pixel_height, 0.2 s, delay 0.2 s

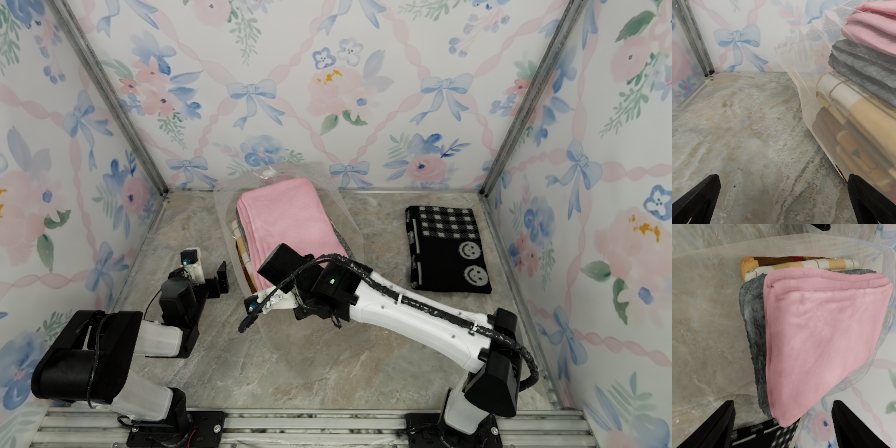R -77 640 358, -26 78 57, -28 -62 73, 68. L -354 786 488, -7 28 96, 100 2 7, 91. Camera 881, 0 78 63, 100 0 0

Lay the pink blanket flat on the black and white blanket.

R300281239502502497501 L206267096500500500501
